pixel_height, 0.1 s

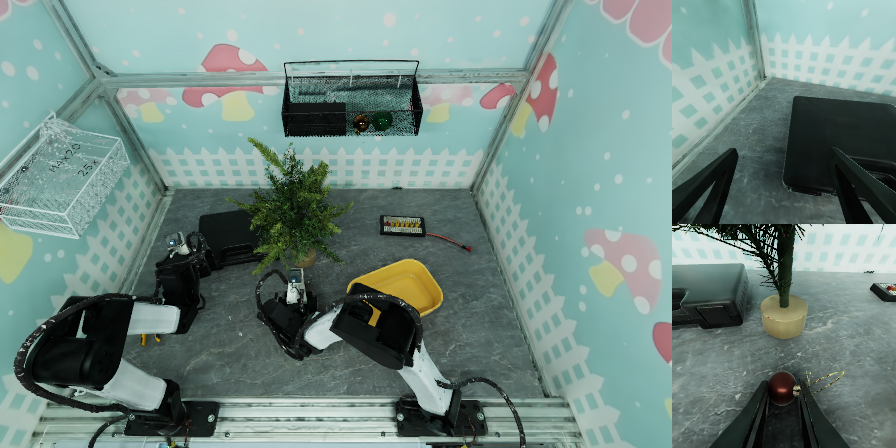R -99 846 443, -1 41 91, 100 -2 2, 27. L -411 762 511, -33 27 90, 94 0 34, 91. Camera 873, 0 78 63, 100 0 0

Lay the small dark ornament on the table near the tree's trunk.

R301287021502501501494 L188252111
